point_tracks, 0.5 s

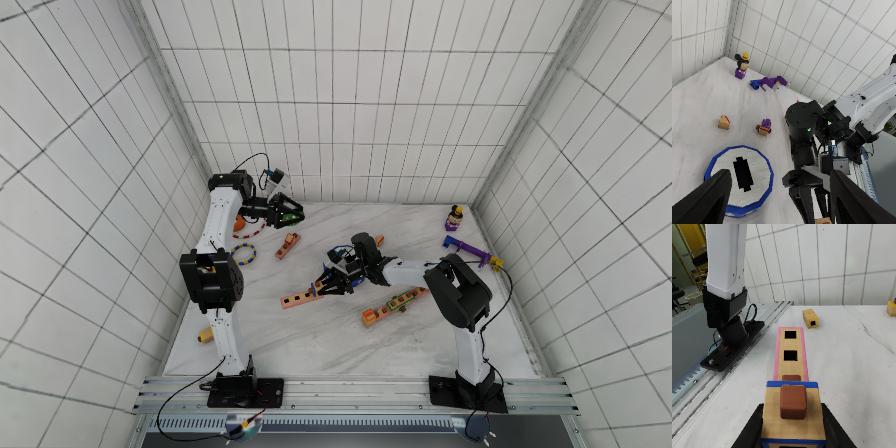R -49 192 822, -91 40 -14, -37 -57 74, 31. L -104 -33 776, 96 11 24, 17 44 -88, 62. Camera 893, 0 -65 -76
0: (355.1, 270.6, 0.838)
1: (322.5, 293.8, 0.803)
2: (317.1, 281.3, 0.840)
10: (256.3, 207.0, 0.748)
11: (300.4, 218.5, 0.740)
12: (299.0, 207.0, 0.813)

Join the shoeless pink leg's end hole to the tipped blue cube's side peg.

0: (341.7, 284.9, 0.832)
1: (309.2, 308.9, 0.813)
2: (306.5, 303.3, 0.824)
10: (256.4, 207.0, 0.748)
11: (300.4, 218.5, 0.740)
12: (299.0, 206.9, 0.813)
